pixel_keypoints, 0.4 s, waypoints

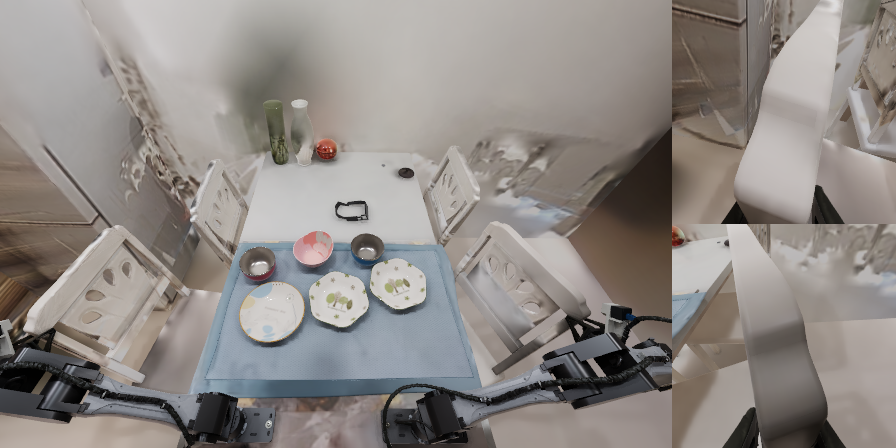R 668 267 804, -12 -45 88, 99 5 16, 34. L -774 293 765, -10 -47 88, 98 -22 -1, 34. Camera 870, 1 -68 -73

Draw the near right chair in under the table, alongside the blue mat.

R780698499735643503740643497 L167725491214663494206665494
